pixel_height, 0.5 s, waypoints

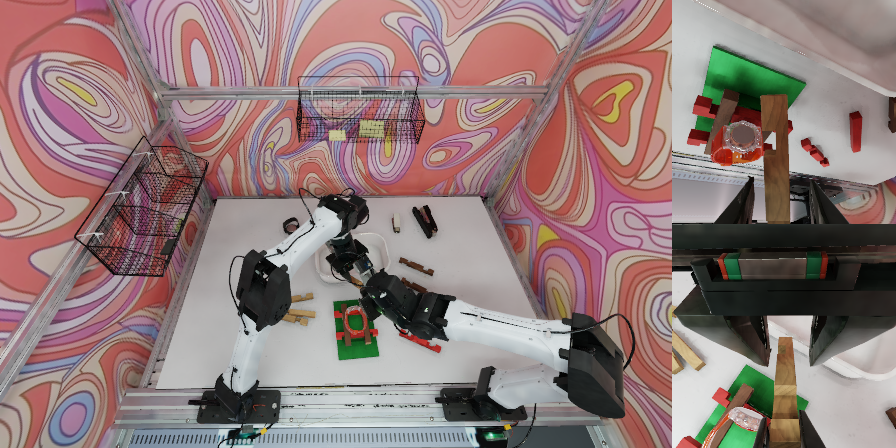R 78 720 371, -39 65 66, 83 -7 56, 16. L 51 733 418, 27 94 -22, 83 -11 55, 33. Camera 885, 0 77 64, 100 0 0

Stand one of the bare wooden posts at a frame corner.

R378286180475513492484 L343269165518538490501
